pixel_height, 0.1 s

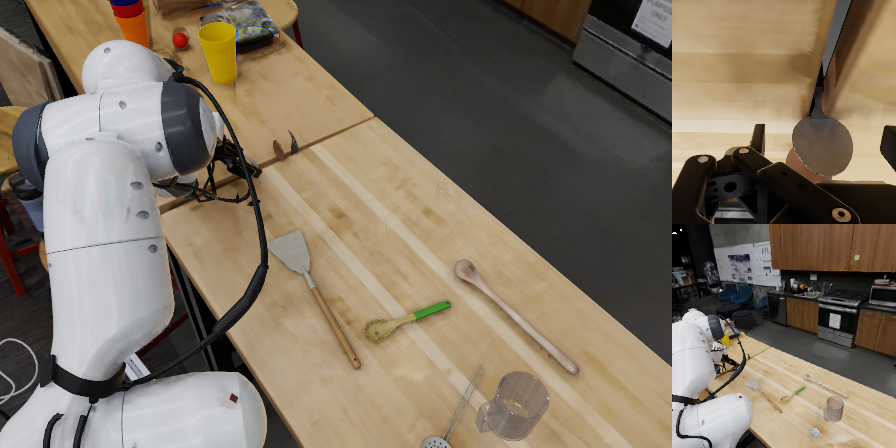R -195 898 965, 55 75 37, -56 0 83, 86. Camera 919, 0 75 66, 100 0 0

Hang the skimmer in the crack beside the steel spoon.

R248164022500500500501
